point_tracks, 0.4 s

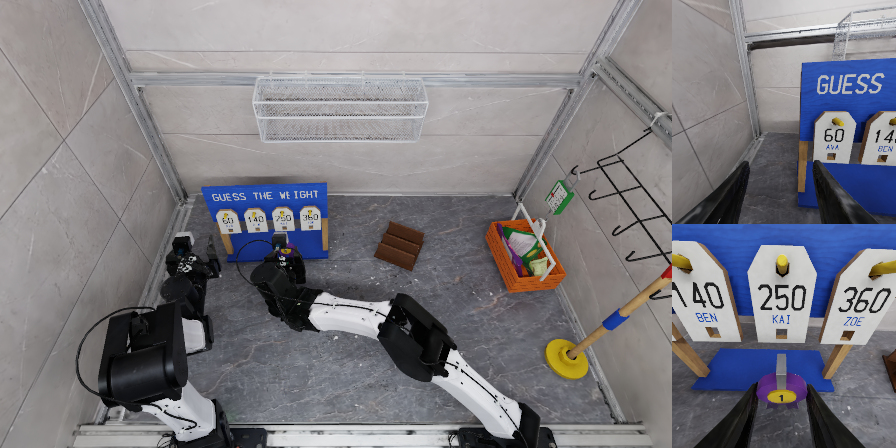R -131 72 938, -5 -61 79, 100 -6 3, 45. L -339 43 870, -14 -80 58, 99 -8 13, 62. Camera 891, 1 -64 -77
0: (283.2, 285.7, 0.843)
1: (273.6, 252.2, 0.937)
2: (298.4, 250.8, 0.938)
10: (192.4, 286.3, 0.801)
11: (214.1, 240.2, 0.875)
12: (179.1, 243.3, 0.865)

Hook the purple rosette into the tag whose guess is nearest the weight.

0: (282.5, 286.5, 0.851)
1: (281.6, 252.0, 0.943)
2: (289.2, 251.7, 0.944)
10: (192.5, 286.3, 0.801)
11: (213.9, 240.2, 0.875)
12: (179.3, 243.3, 0.865)
